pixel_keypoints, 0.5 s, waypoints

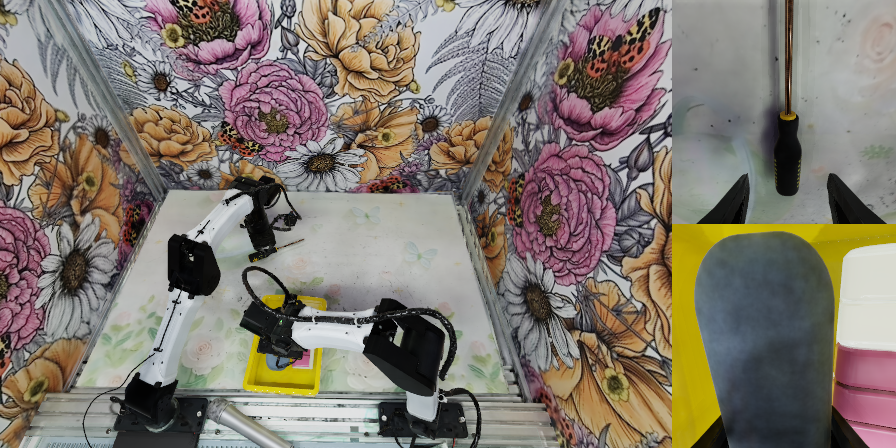R -146 314 836, -24 45 86, 96 22 16, 62. L -230 67 1024, -2 65 76, 43 69 -58, 58. Camera 895, 1 -64 -77

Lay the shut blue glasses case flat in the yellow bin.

R447669498432676500450681495 L422495500432547497424516503
